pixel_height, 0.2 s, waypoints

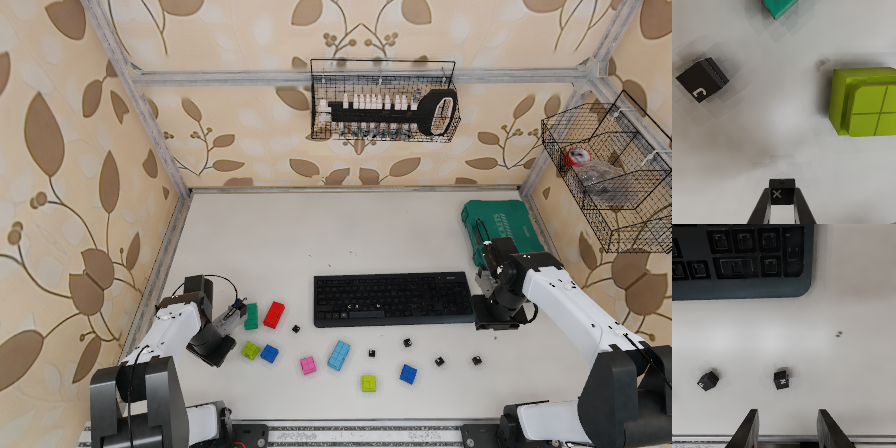R 336 801 343, 0 100 -1, 100 0 0, 36. L -286 866 297, 1 100 -2, 88 -2 -48, 14. Camera 905, -1 78 63, 100 1 0

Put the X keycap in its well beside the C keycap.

R487326104500500500501 L219356044499500500486
